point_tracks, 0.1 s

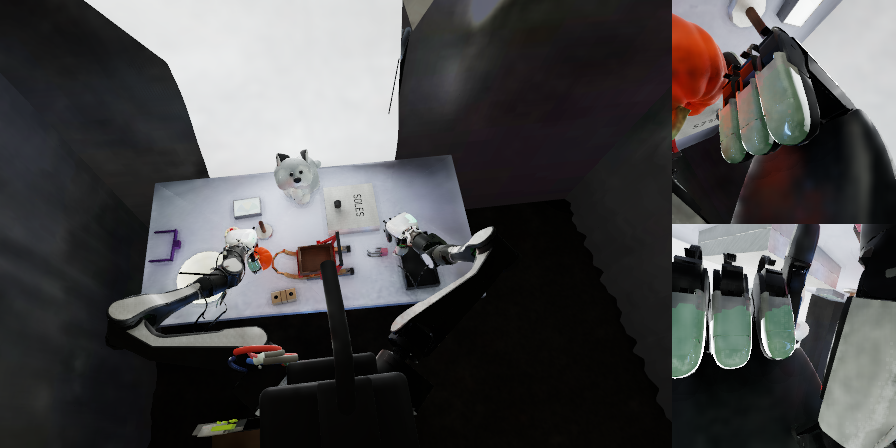R 201 78 1364, -52 56 64, 34 83 -45, 34, tips 30 96 69, 35 40 76, 15 70 -3, 30 67 -19, 44 66 -31. L -263 113 1267, 21 49 85, -20 -83 53, 72, tips 4 -122 87, 3 -25 91, 16 -80 19, 36 -79 13, 54 -79 7. Camera 1281, -1 -48 -88
0: (414.3, 227.2, 1.287)
1: (389.2, 239.6, 1.376)
2: (395.4, 252.5, 1.352)
3: (0.030, 0.096, 0.069)
4: (0.035, 0.040, 0.076)
5: (0.015, 0.070, -0.003)
6: (0.030, 0.067, -0.019)
7: (0.044, 0.066, -0.031)
10: (241.3, 241.9, 1.165)
11: (255.2, 246.3, 1.291)
12: (257.8, 270.5, 1.242)
13: (0.004, -0.122, 0.087)
14: (0.003, -0.025, 0.091)
15: (0.016, -0.080, 0.019)
16: (0.036, -0.079, 0.013)
17: (0.054, -0.079, 0.007)

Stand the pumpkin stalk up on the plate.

0: (414.3, 227.3, 1.287)
1: (388.9, 238.9, 1.378)
2: (395.7, 253.3, 1.351)
4: (0.035, 0.041, 0.076)
10: (229.3, 244.7, 1.168)
11: (244.2, 252.8, 1.286)
12: (245.9, 269.4, 1.252)
13: (0.004, -0.123, 0.087)
